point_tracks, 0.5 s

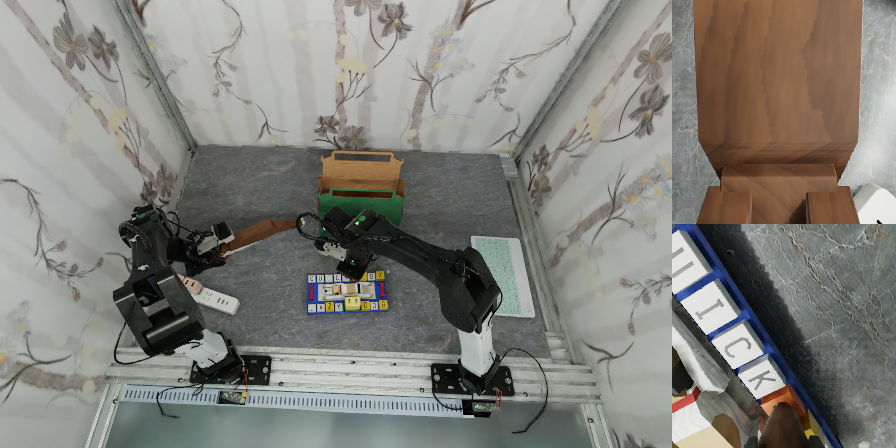R 50 127 963, -4 48 87, 46 -77 44, 24. L -310 93 938, 51 25 82, 40 77 -49, 23. Camera 974, 0 -50 -86
0: (358.2, 252.5, 0.858)
1: (350.6, 277.4, 0.953)
2: (357.7, 264.2, 0.972)
10: (179.8, 250.3, 0.840)
11: (221.3, 265.7, 0.928)
12: (217.5, 252.5, 0.949)

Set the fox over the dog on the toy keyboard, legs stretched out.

0: (357.9, 253.4, 0.863)
1: (352.6, 274.6, 0.963)
2: (355.8, 268.6, 0.972)
10: (181.3, 267.4, 0.812)
11: (221.7, 278.6, 0.907)
12: (219.6, 272.2, 0.916)
